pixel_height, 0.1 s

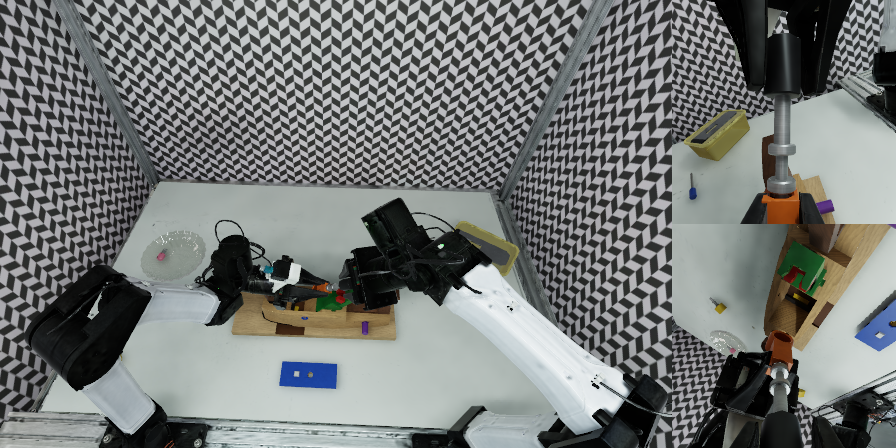R 27 571 339, -51 81 30, 22 45 -86, 31. L -20 630 365, 99 4 -11, -12 30 -95, 18. Camera 817, 1 76 65, 100 -1 0

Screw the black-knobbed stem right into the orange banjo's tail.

R348282249529458484501 L323288186501499500482
